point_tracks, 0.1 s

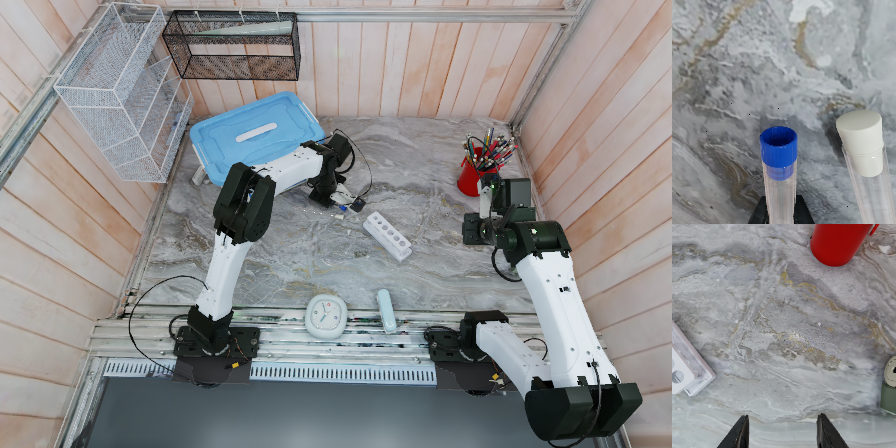R 316 5 802, 3 -8 100, 100 2 -3, 39. L -14 -69 1053, 12 37 92, -51 82 -27, 14. Camera 880, -1 -52 -86
0: (497.4, 231.3, 0.682)
1: (461.9, 225.9, 0.803)
2: (488.0, 226.4, 0.801)
10: (325.6, 181.7, 0.943)
11: (328.4, 205.6, 1.049)
12: (334.2, 196.6, 1.058)

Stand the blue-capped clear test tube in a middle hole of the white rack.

0: (497.3, 231.5, 0.682)
1: (461.7, 226.1, 0.803)
2: (487.9, 226.5, 0.801)
10: (324.3, 180.5, 0.934)
11: (328.4, 203.2, 1.042)
12: (333.2, 195.8, 1.049)
